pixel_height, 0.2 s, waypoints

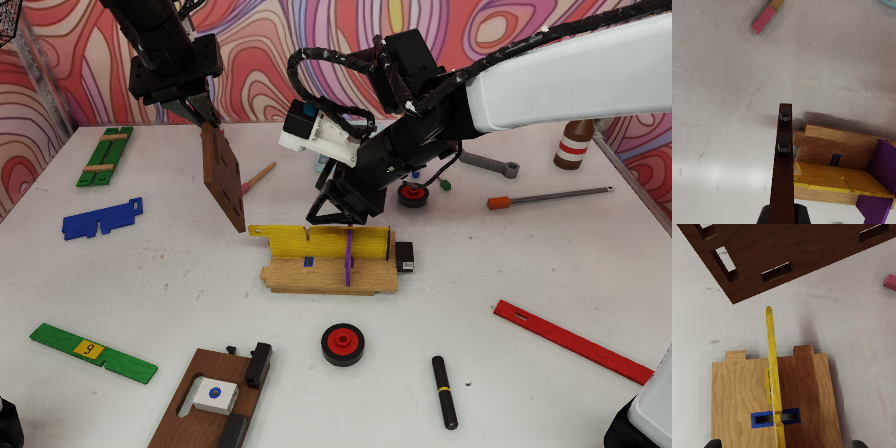R -30 366 444, -71 68 18, 18 -7 98, 56. L -174 279 507, 16 96 25, 97 -20 15, 10. Camera 495, -2 68 74, 100 3 0

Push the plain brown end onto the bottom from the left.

R314205124493496510501 L214152169488513513490
